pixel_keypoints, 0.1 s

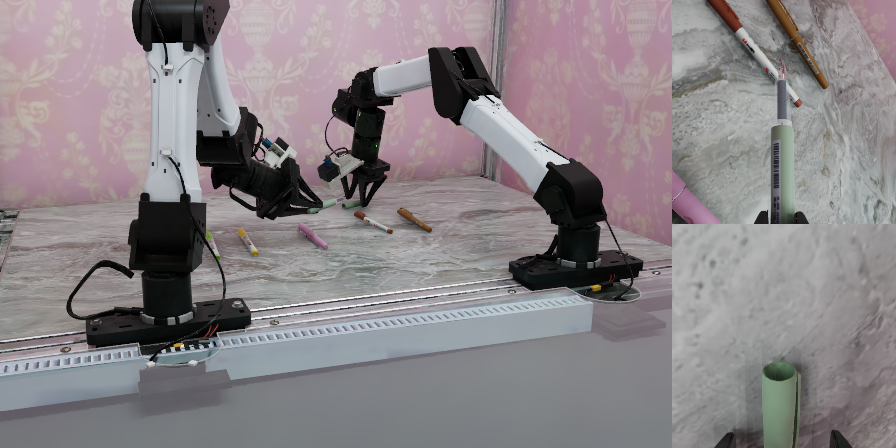R 45 -57 1562, -14 90 41, -67 -39 63, 41. L -38 -33 1291, 78 34 53, 62 -54 -57, 10. Camera 376, 0 -96 -26

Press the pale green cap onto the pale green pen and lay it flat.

R529390502532478500510461503 L421426500481456503474465499
